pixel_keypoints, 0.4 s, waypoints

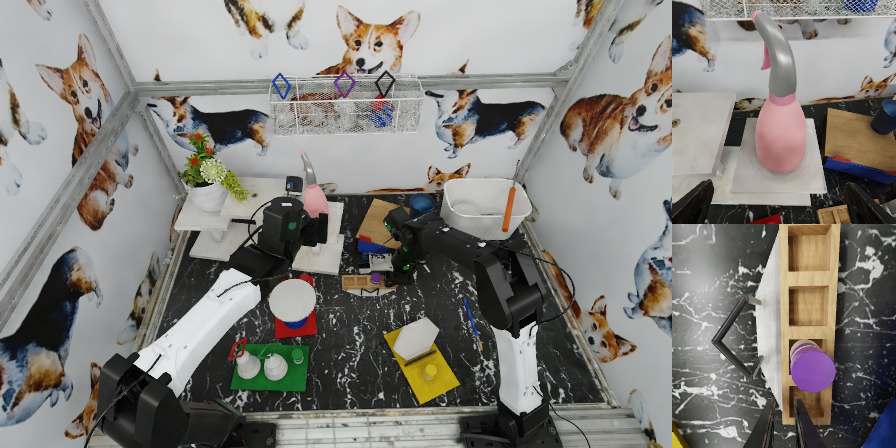R 147 163 966, -26 64 72, 0 -75 66, 14. L -77 -24 786, 14 -44 89, 99 11 -11, 91. Camera 884, -1 -65 -76

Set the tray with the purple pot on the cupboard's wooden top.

R573550498557596496555574503 L453522500491488499441481500
